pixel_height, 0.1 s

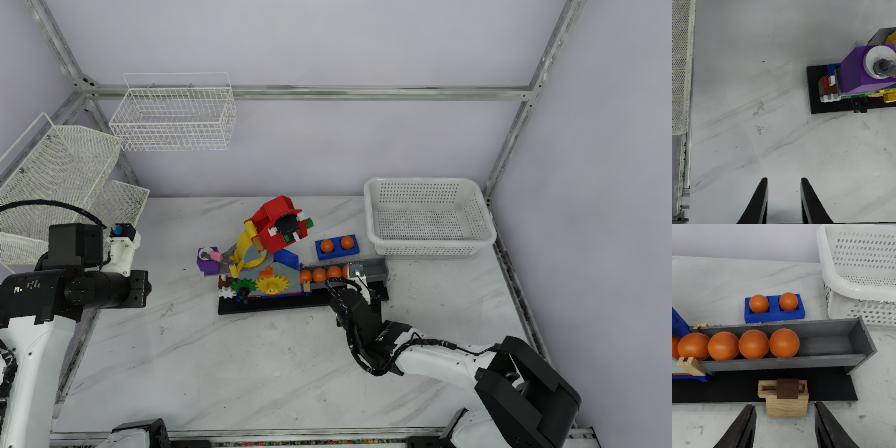R 55 774 445, -7 50 87, 99 -4 10, 41. L -370 623 363, 0 85 52, 100 -1 1, 21. Camera 891, 1 76 65, 100 -1 0

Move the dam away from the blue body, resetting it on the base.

R355293120499501501501 L140288267500500500499
